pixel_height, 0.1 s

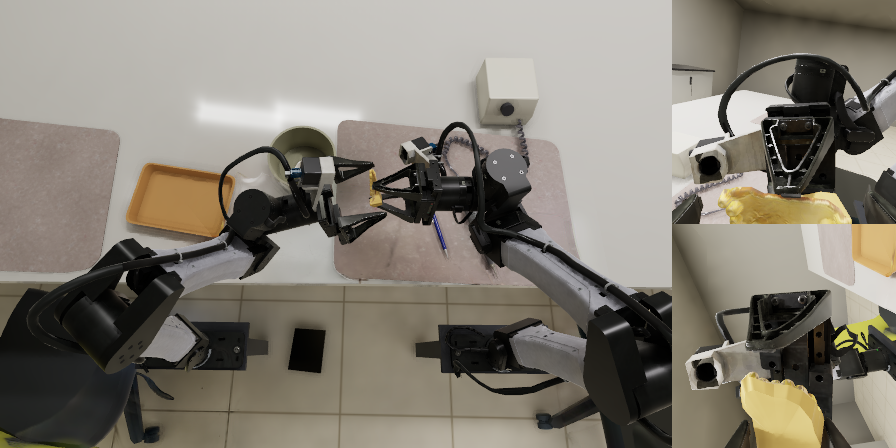R 67 611 246, -100 1 1, 1 97 -24, 38. L 54 606 249, 96 -21 18, 15 -17 -97, 92. Camera 871, -1 95 30, 100 1 0

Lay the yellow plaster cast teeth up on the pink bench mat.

R379194260500500500496 L371190268501499500500
